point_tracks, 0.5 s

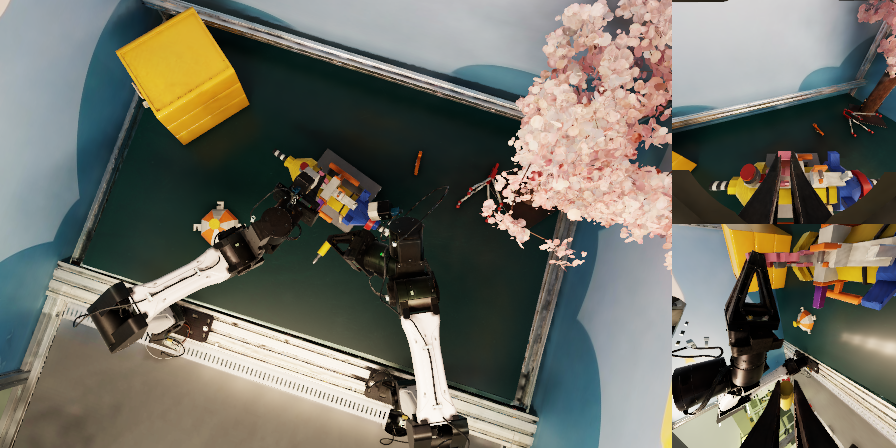R -3 36 1136, -80 -28 53, 39 42 82, 13. L -37 -98 1175, 58 -72 37, 79 60 -7, 12. Camera 1404, 0 -13 -99
0: (384.2, 259.7, 1.072)
1: (331.4, 238.3, 1.122)
2: (337.7, 244.7, 1.149)
10: (283.8, 218.3, 1.130)
11: (324.4, 182.2, 1.174)
12: (312.7, 173.3, 1.176)

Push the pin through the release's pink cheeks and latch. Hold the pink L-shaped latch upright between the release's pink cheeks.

0: (384.2, 259.7, 1.072)
1: (332.7, 239.6, 1.127)
2: (336.5, 243.5, 1.144)
10: (283.8, 219.8, 1.145)
11: (321.6, 182.0, 1.188)
12: (314.2, 176.6, 1.190)
